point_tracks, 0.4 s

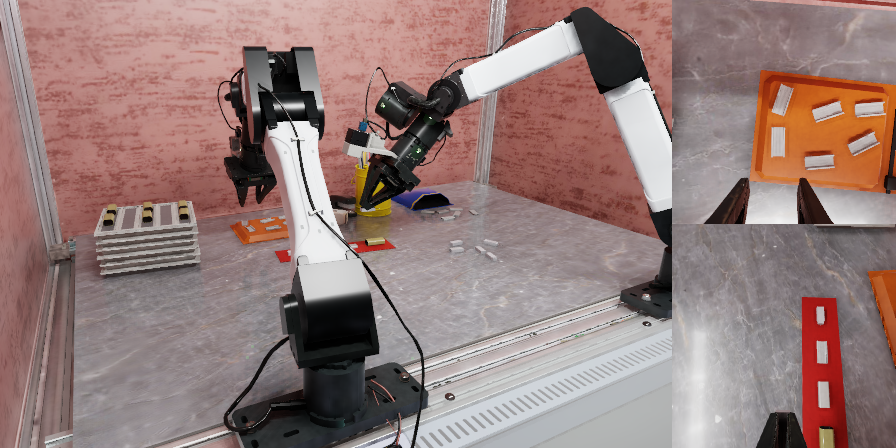R 58 -41 887, -63 78 5, -32 -32 89, 9. L -178 -52 997, -20 74 64, 88 -16 45, 35. Camera 360, 0 -95 -32
0: (408.8, 151.0, 0.881)
1: (370.5, 204.1, 0.875)
2: (364.7, 199.8, 0.900)
10: (255.4, 150.5, 0.920)
11: (262.8, 197.2, 1.009)
12: (237.3, 200.8, 0.984)

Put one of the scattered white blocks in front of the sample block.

0: (405.7, 157.9, 0.883)
1: (368.3, 211.5, 0.879)
2: (363.6, 208.0, 0.900)
10: (255.4, 150.5, 0.920)
11: (262.7, 197.3, 1.009)
12: (237.4, 200.8, 0.984)
